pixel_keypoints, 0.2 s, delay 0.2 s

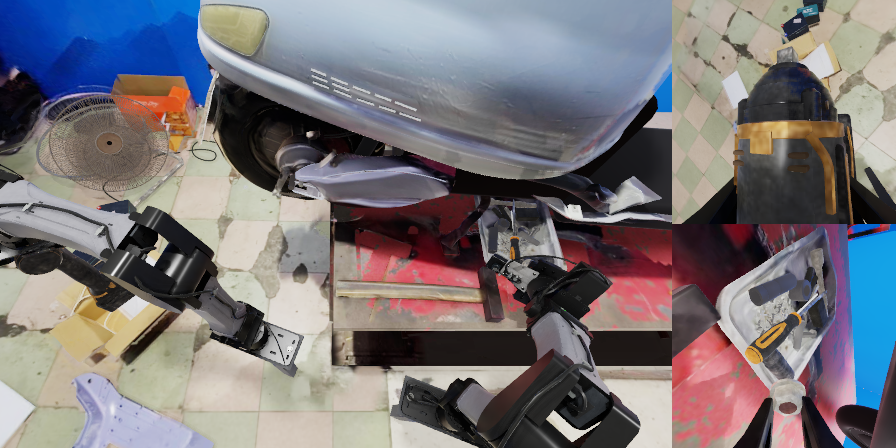R 456 105 752, 30 -32 90, 35 -84 -41, 22. L -573 42 614, -50 29 81, 75 -32 58, 65. Camera 812, 0 -51 -86

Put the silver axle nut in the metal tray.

R740601519712565512717555525 L181505497212523477182536514
